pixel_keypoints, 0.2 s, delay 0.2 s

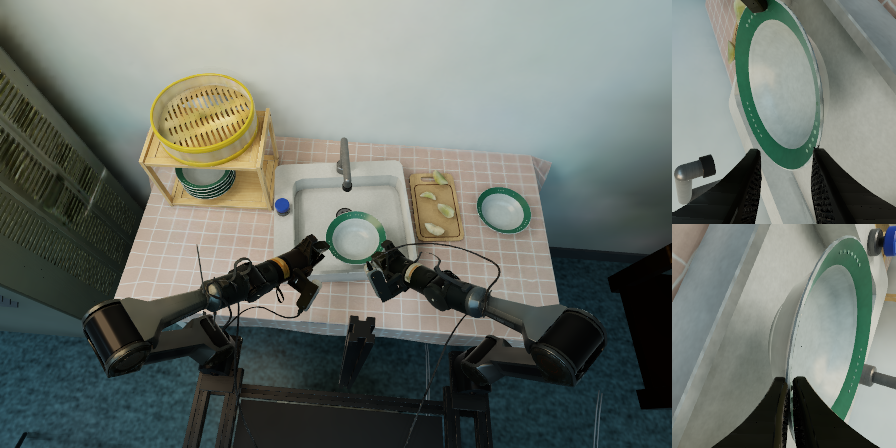R 103 84 972, -53 -24 82, -38 -80 -47, 3. L -35 65 939, 64 -26 73, -39 70 60, 26. Camera 1024, 1 -46 -89

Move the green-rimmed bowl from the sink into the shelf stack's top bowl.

R573569491540546487538538490 L449566500481551502490529498
